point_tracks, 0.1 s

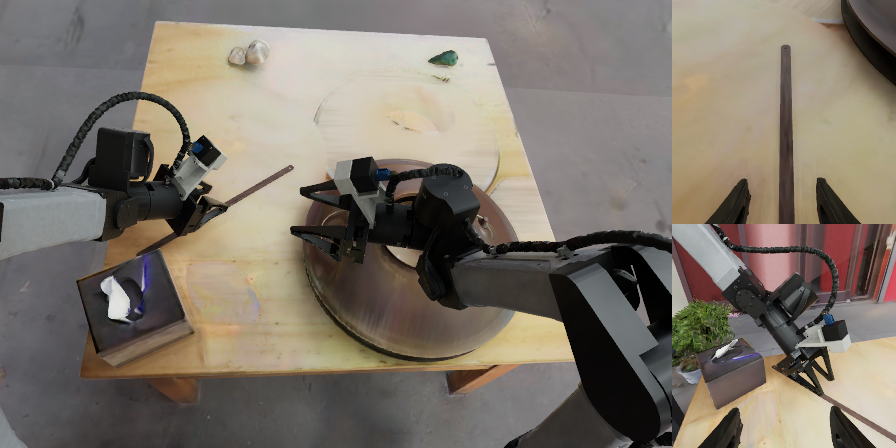R -42 -17 621, -99 -15 5, 15 -84 52, 60. L -206 -43 781, 52 -7 85, 64 69 -34, 46. Camera 704, 9 -50 -86
0: (393.5, 224.8, 0.615)
1: (298.5, 237.1, 0.600)
2: (309.8, 187.6, 0.642)
10: (152.0, 200.8, 0.679)
11: (224.4, 212.0, 0.770)
12: (202.6, 185.7, 0.792)

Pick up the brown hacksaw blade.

0: (390.7, 221.4, 0.612)
1: (295.4, 234.8, 0.594)
2: (305.6, 184.6, 0.635)
10: (152.1, 200.8, 0.679)
11: (224.4, 212.0, 0.770)
12: (202.6, 185.9, 0.792)
